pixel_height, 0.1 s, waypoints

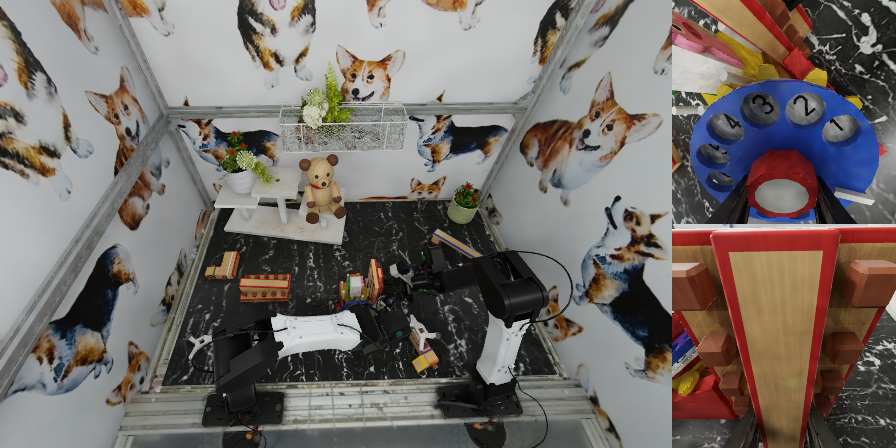R 143 819 441, -97 25 -4, -4 -1 100, 31. L 60 800 316, -3 85 52, 72 38 -58, 42. Camera 884, 0 76 65, 100 0 0

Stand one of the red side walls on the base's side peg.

R382288065500500500469 L355326082499499504458
